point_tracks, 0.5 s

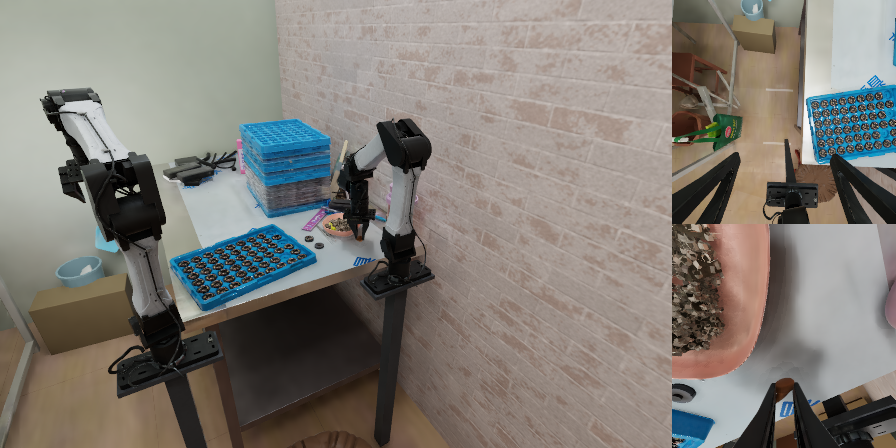R 81 41 1215, 3 90 44, 99 4 -17, 19. L -535 -73 844, -22 58 78, 87 -25 43, 95. Camera 652, 0 -88 -48
0: (359.8, 203.3, 1.162)
1: (354.2, 236.1, 1.218)
2: (365.8, 236.6, 1.211)
10: (91.2, 155.5, 0.749)
11: (134.2, 187.8, 0.868)
12: (78.1, 198.2, 0.819)

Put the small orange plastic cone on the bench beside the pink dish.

0: (359.0, 207.5, 1.174)
1: (350.4, 238.8, 1.234)
2: (365.7, 239.8, 1.228)
